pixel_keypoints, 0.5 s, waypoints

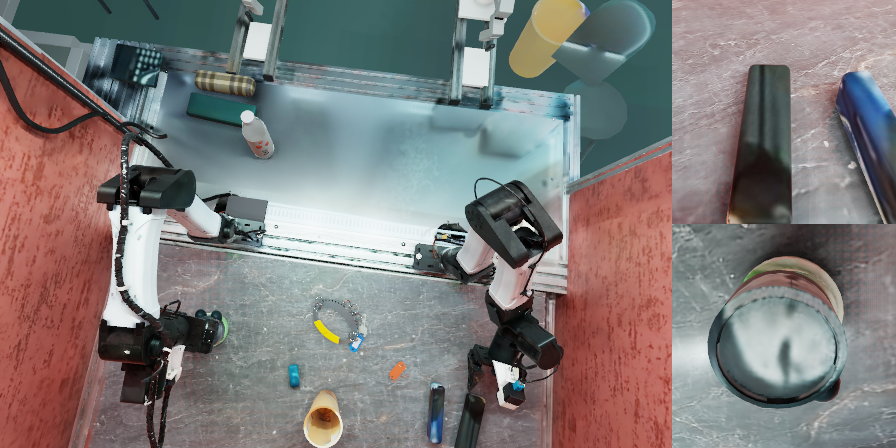R -316 227 781, 1 18 98, -98 -20 4, 92. L 344 382 808, -26 93 26, -96 -28 5, 63. Camera 949, 0 -19 -98

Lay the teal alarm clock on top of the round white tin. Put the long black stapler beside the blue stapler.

R334662498384661498333644498 L668682500630738500668756499
